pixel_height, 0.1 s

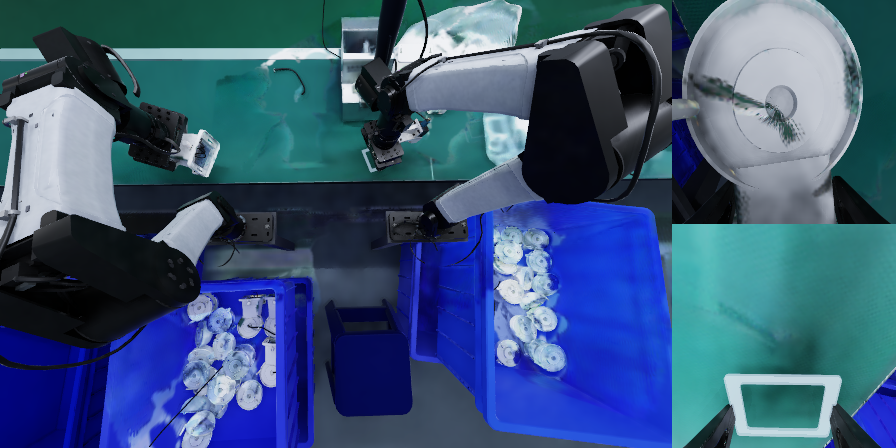R 114 554 285, -3 100 1, 34 2 -94, 69. L -354 458 259, -18 95 26, 29 -21 94, 68. Camera 961, 1 98 17, 100 -1 0

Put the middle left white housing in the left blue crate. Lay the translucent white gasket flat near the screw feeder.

R377160397498501497492 L163160500498489500459
